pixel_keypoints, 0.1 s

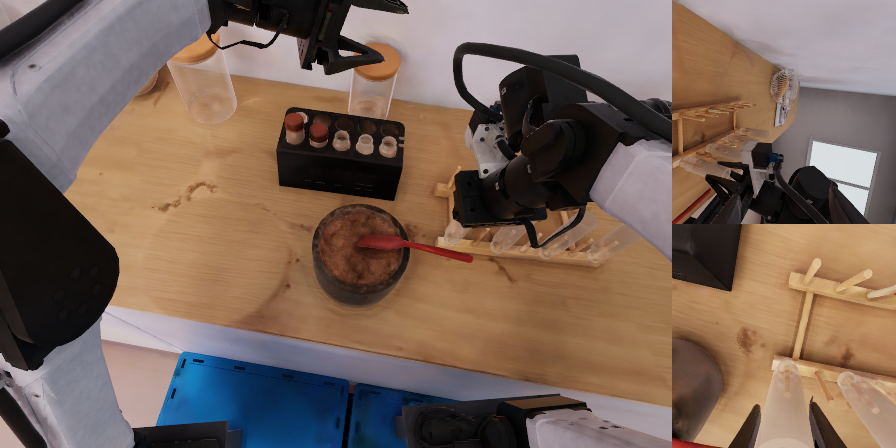R 188 -17 510, -7 18 98, 100 -6 8, 30. L 55 -219 415, 93 6 36, 33 -53 -78, 54. Camera 556, 4 -46 -89

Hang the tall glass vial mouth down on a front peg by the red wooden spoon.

R680449508617485506646483505 L445172500564163495534259504
